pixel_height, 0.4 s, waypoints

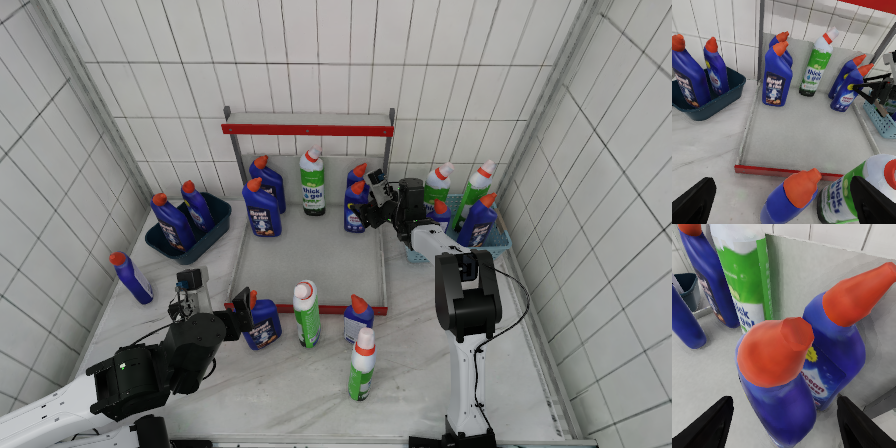R 76 749 717, -63 35 70, 75 0 67, 74. L -218 626 352, 6 34 94, 98 -17 0, 92. Camera 900, 0 76 65, 100 0 0

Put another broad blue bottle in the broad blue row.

R384233168500475500501 L243332198498480489501
